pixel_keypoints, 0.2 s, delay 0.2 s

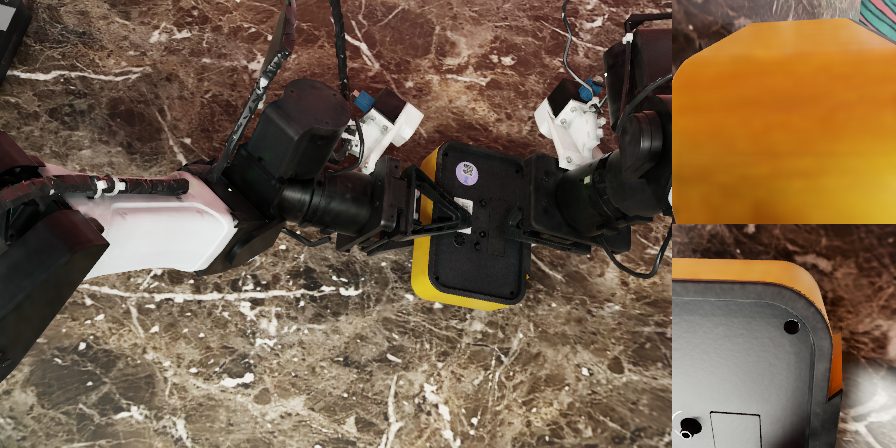R 168 3 735, -41 24 88, 91 22 36, 11. L 102 1 744, 92 20 33, 38 -24 -89, 40. Camera 754, 0 -31 -95

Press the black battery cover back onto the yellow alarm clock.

R787439447678496456703506454 L491463501620495512596513493
